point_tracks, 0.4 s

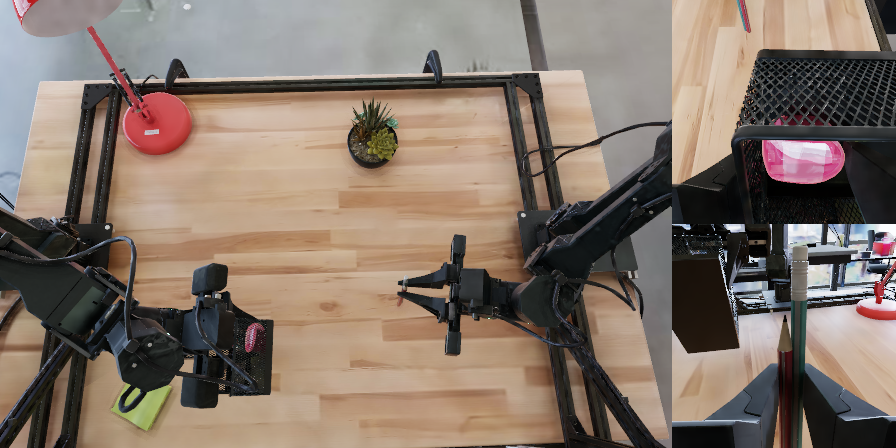R 106 100 694, -98 -9 16, 14 -93 33, 11. L -126 165 665, 73 21 64, 0 95 -31, 42. Camera 869, 1 -31 -95
0: (486.7, 298.5, 0.674)
1: (404.3, 299.4, 0.689)
2: (406.2, 279.4, 0.699)
10: (170.7, 331.7, 0.588)
11: (248.8, 358.8, 0.655)
12: (251.4, 315.2, 0.675)

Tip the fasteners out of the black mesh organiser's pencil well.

0: (486.6, 298.4, 0.674)
1: (404.6, 295.6, 0.690)
2: (405.8, 282.8, 0.697)
10: (137.8, 361.5, 0.613)
11: (223.8, 386.3, 0.638)
12: (227.7, 371.6, 0.644)
